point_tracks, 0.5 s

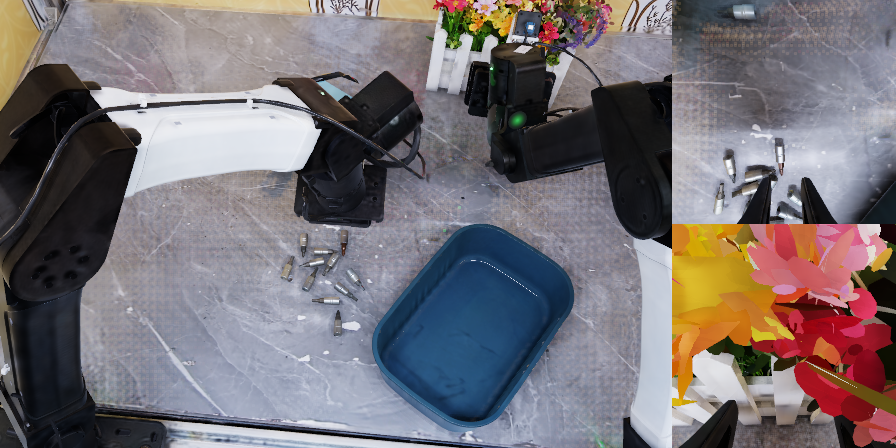R 254 -222 903, 21 -59 78, 98 17 -13, 66. L 13 -13 782, 10 29 95, 99 7 -12, 22. Camera 726, -1 -53 -85
0: (509.6, 109.6, 0.810)
1: (478.9, 69.3, 0.909)
2: (538.1, 77.4, 0.898)
10: (337.7, 179.5, 0.668)
11: (363.0, 214.6, 0.780)
12: (330.1, 212.5, 0.785)

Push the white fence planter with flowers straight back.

0: (508.2, 94.0, 0.820)
1: (475.9, 54.2, 0.918)
2: (535.6, 61.0, 0.907)
10: (343.4, 199.2, 0.697)
11: (361.4, 230.3, 0.811)
12: (328.8, 229.0, 0.813)
